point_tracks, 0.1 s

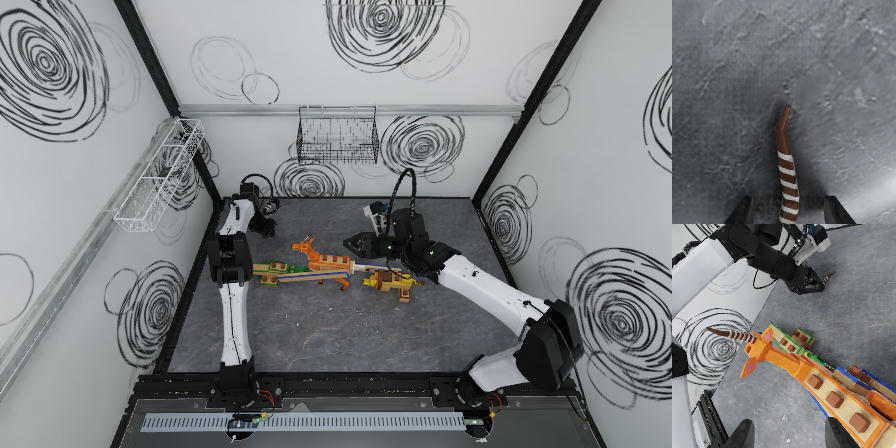R 43 53 771, -81 -4 58, 58 3 81, 40. L -271 32 1099, 13 41 90, 88 37 -29, 39. Camera 886, 1 -64 -77
0: (391.4, 246.8, 0.701)
1: (345.6, 243.2, 0.747)
2: (357.1, 242.7, 0.796)
10: (256.3, 219.0, 0.990)
11: (274.0, 234.9, 1.090)
12: (262.0, 229.2, 1.107)

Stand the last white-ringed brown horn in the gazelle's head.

0: (391.5, 246.8, 0.702)
1: (345.5, 243.3, 0.746)
2: (357.2, 242.7, 0.796)
10: (257.7, 219.5, 0.993)
11: (275.5, 235.3, 1.092)
12: (263.3, 229.6, 1.110)
